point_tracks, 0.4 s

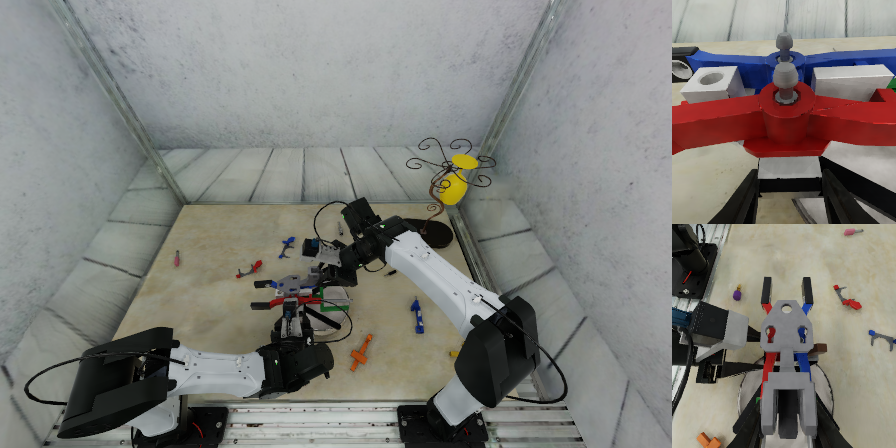R -38 130 650, -71 50 50, -6 -75 66, 34. L -111 246 720, -6 -48 88, 100 -4 5, 42. Camera 792, 0 -66 -75
0: (356.7, 255.5, 0.590)
1: (320.7, 286.8, 0.632)
2: (320.2, 267.5, 0.668)
10: (291.7, 354.1, 0.615)
11: (306.7, 313.3, 0.721)
12: (284.0, 314.7, 0.718)

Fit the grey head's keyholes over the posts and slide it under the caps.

0: (356.4, 257.3, 0.597)
1: (320.5, 282.1, 0.650)
2: (320.3, 275.0, 0.663)
10: (291.7, 354.1, 0.615)
11: (299.1, 313.8, 0.720)
12: (291.7, 314.2, 0.719)
